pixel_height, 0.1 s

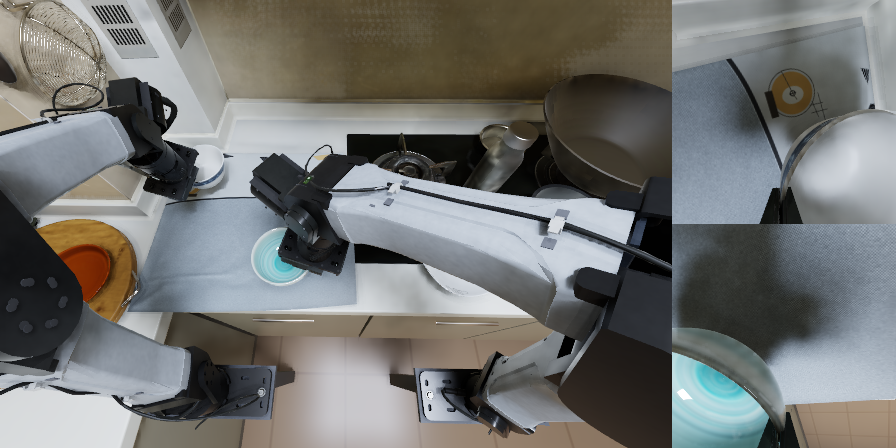R -53 468 171, -18 98 3, 95 18 -27, 3. L -327 460 352, -21 91 36, 25 -30 92, 4. Camera 554, -1 88 48, 100 1 0

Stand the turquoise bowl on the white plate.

R308260092501501502497 L187181098502500500496
